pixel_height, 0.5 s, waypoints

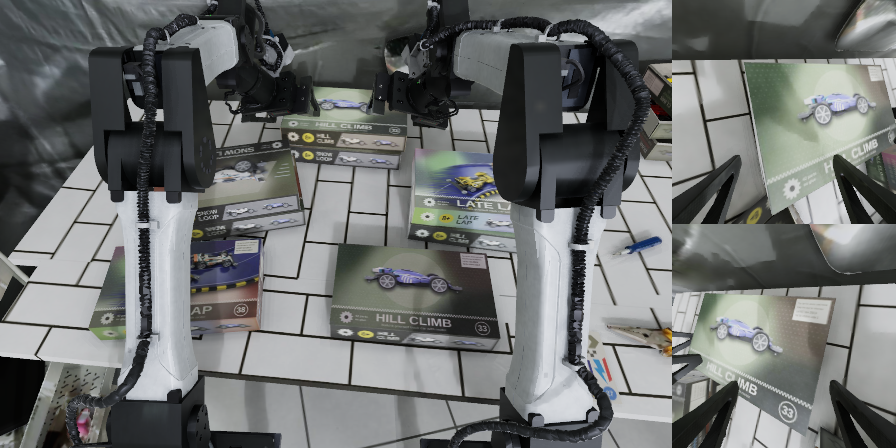R 102 461 646, -37 77 52, 92 36 13, 94. L -85 471 666, 45 79 42, 89 -35 -30, 94. Camera 558, -1 77 64, 100 1 0

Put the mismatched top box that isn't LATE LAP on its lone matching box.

R383126064504501499500 L309122064506502497500
